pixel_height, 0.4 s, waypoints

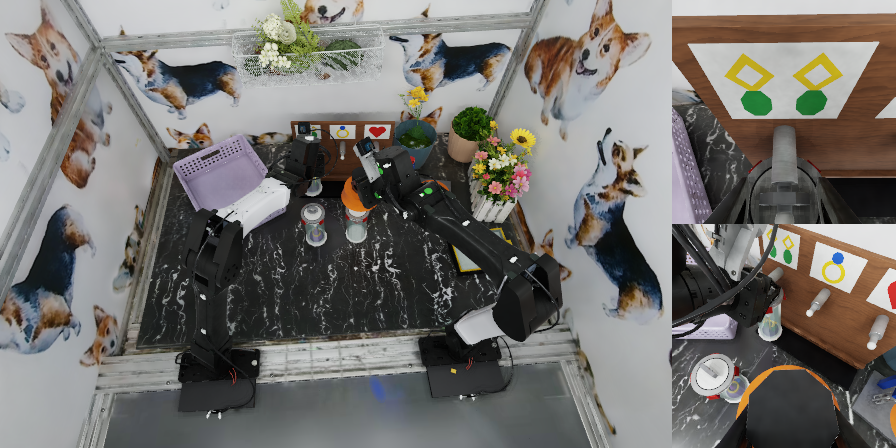R 49 714 565, -46 58 67, 82 -1 57, 45. L -98 786 719, 3 49 87, 100 -1 -3, 46. Camera 977, -2 85 52, 100 2 0

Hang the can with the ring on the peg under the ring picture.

R406179246500532501455 L309172212497499500501
